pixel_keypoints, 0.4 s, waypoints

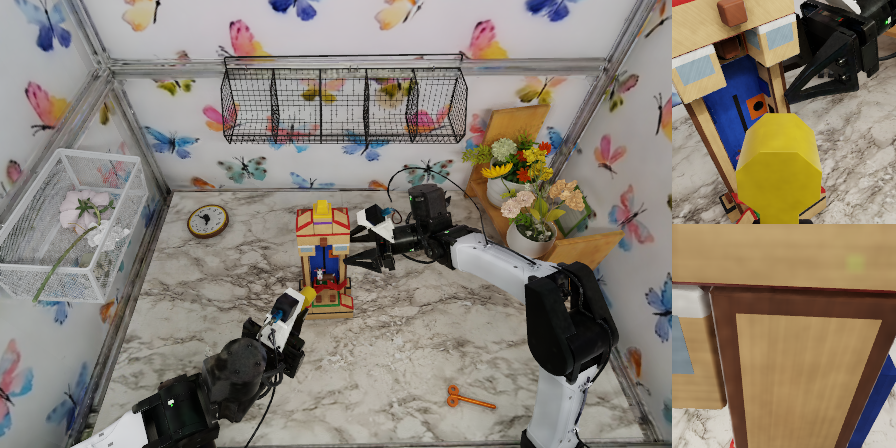R 25 53 824, -97 19 17, -5 -78 62, 54. L -62 149 672, 45 -50 74, 86 47 -21, 11. Camera 867, 0 -65 -76

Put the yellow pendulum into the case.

R568525510513562510511524508 L420709492468630490458621487
